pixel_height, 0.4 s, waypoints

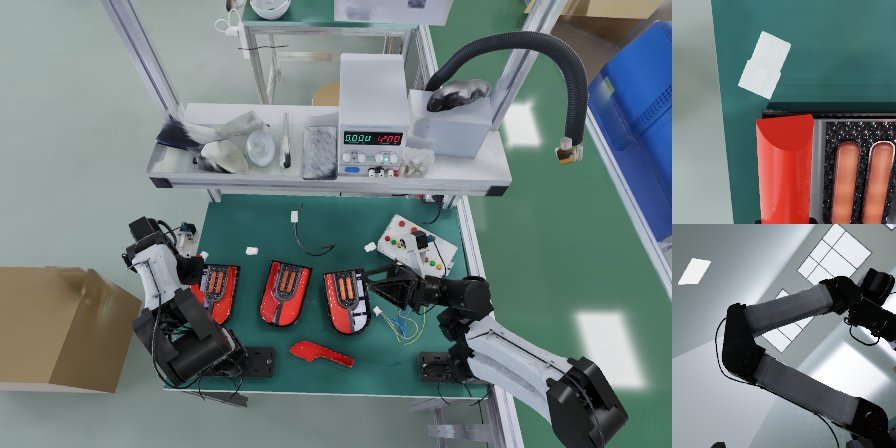R 73 663 255, -95 -31 1, -23 74 64, 54. L -365 880 354, 1 98 21, 100 0 -5, 19. Camera 971, 1 86 50, 100 -1 0

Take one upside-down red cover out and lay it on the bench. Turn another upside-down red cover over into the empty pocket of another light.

R371282305500501499501 L195279088496500497494
